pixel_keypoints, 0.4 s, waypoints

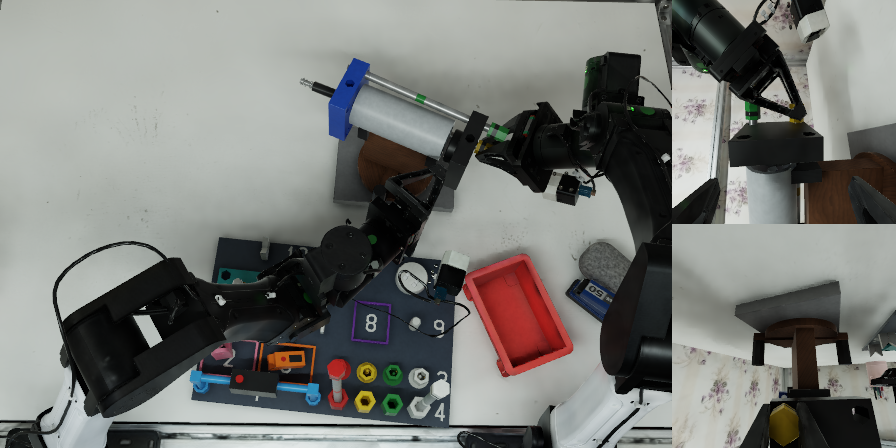R 209 -101 962, -65 -3 76, -42 85 -33, 17. L 123 -42 916, 71 -64 31, -5 40 92, 89. Camera 990, 1 -34 -94

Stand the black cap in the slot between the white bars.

R730385501654382497649399503 L532539496589475497603418491
